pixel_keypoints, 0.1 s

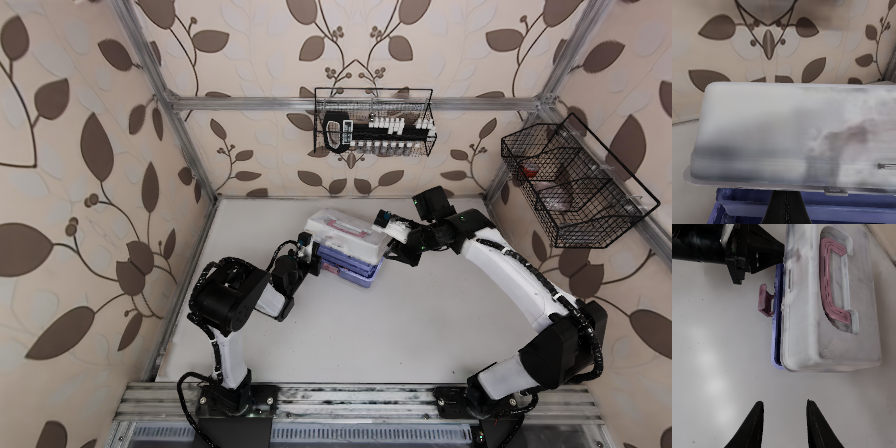R 143 69 780, -52 28 80, 43 -73 54, 30. L -60 66 929, 44 -61 66, 90 33 -29, 0. Camera 885, -1 -64 -77

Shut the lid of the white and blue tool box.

R587525515550552515557535510 L461583518483544518478540518
